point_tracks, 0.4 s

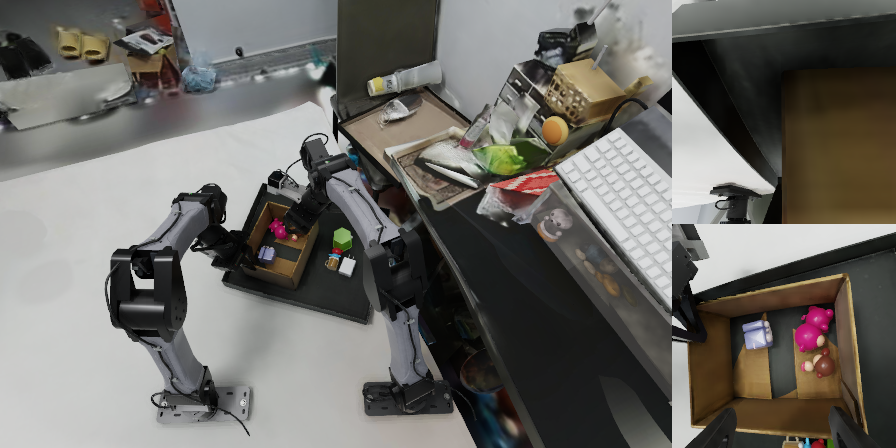R -101 -10 931, -50 42 76, 40 -67 63, 66. L -213 107 944, 45 57 69, 34 -82 46, 3. Camera 945, 2 -51 -86
0: (317.8, 197.4, 0.840)
1: (287.2, 231.8, 0.904)
2: (303.3, 209.1, 0.958)
10: (220.4, 240.7, 0.862)
11: (254.0, 262.0, 0.950)
12: (249.9, 270.1, 0.939)

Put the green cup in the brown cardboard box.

0: (344.8, 195.9, 0.830)
1: (314.5, 228.7, 0.905)
2: (330.9, 204.6, 0.952)
10: (220.5, 240.7, 0.862)
11: (253.8, 262.7, 0.949)
12: (250.3, 269.6, 0.940)
